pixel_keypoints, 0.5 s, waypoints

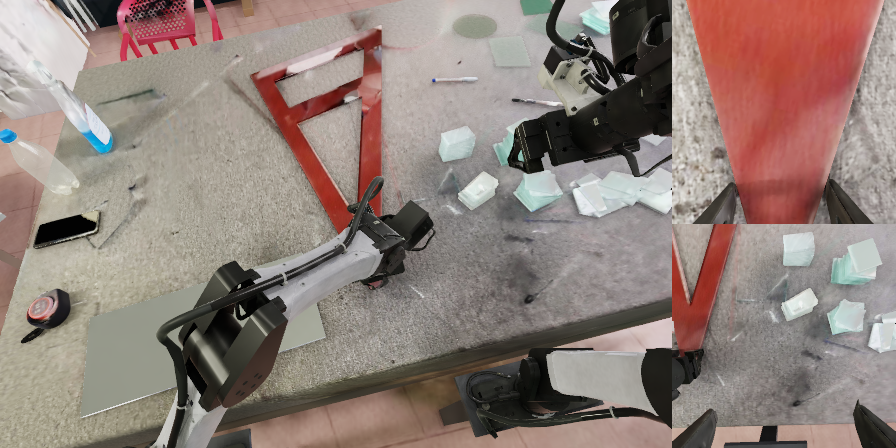R 300 -102 497, -1 8 100, 98 -21 2, 92. L 74 87 748, -1 18 98, 97 -22 5, 59. Camera 700, -9 -53 -85

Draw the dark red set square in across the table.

R776346500671406500746382500 L541553501559551502508569499
